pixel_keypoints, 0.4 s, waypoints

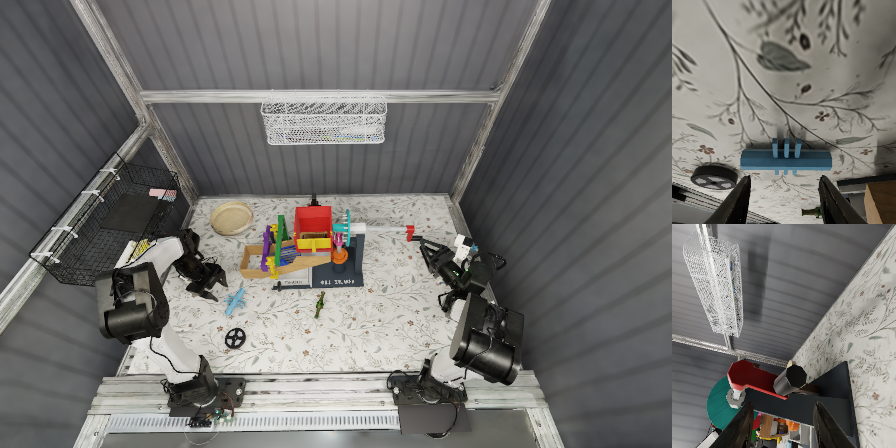R 271 67 847, -52 -66 54, 24 50 84, 42. L -380 221 897, 31 68 66, 36 -73 58, 47. Camera 894, -1 -63 -78

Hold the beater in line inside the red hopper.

R617571510590519507585538511 L361570500392586503377616497
